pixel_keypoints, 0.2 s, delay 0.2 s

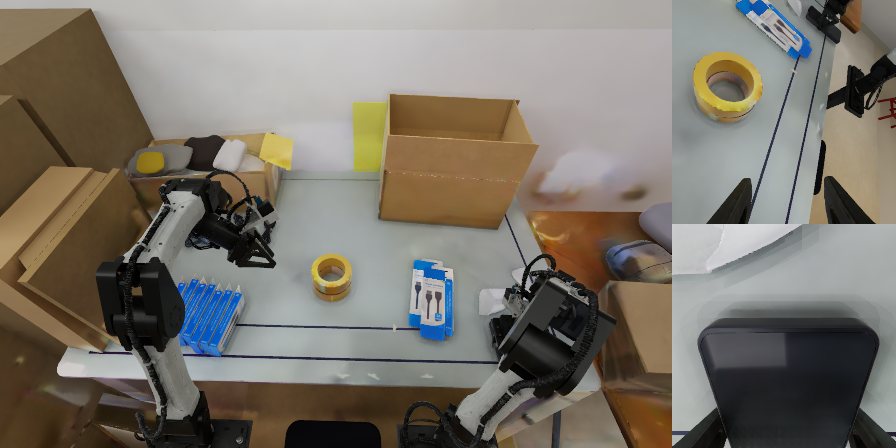R 439 301 846, -1 68 73, 100 6 -4, 79. L -153 80 782, 78 51 37, 23 31 -92, 48. Camera 850, -1 -66 -75

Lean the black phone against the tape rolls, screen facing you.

R708618408668649424693655425 L390514504436562508435545500
